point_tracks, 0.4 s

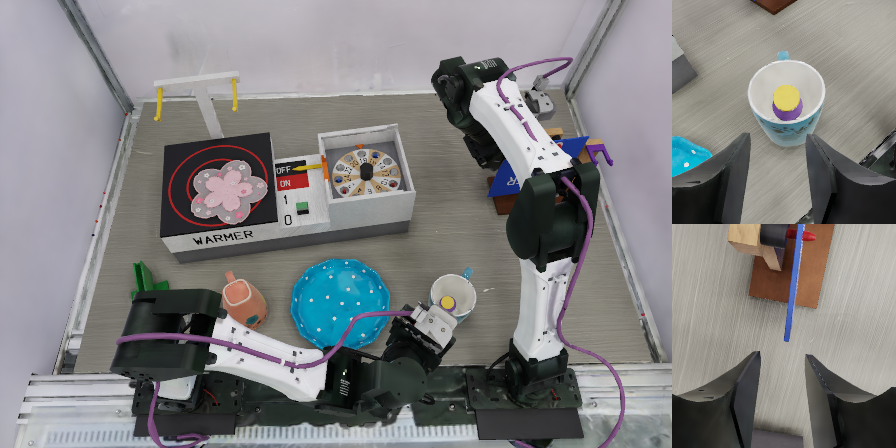R 311 -132 955, 66 19 72, 27 84 -47, 31. L 161 160 815, 61 -59 53, 78 56 -27, 41. Camera 938, -3 -51 -86
0: (465.4, 136.8, 0.869)
1: (488.9, 146.6, 0.968)
2: (499.9, 166.9, 0.943)
10: (392.9, 373.5, 0.751)
11: (447.4, 330.9, 0.807)
12: (417.1, 308.6, 0.823)

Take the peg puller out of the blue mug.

0: (465.5, 136.9, 0.869)
1: (488.8, 146.5, 0.968)
2: (500.0, 167.0, 0.943)
10: (407.4, 360.3, 0.765)
11: (460.4, 319.4, 0.820)
12: (429.9, 297.2, 0.837)
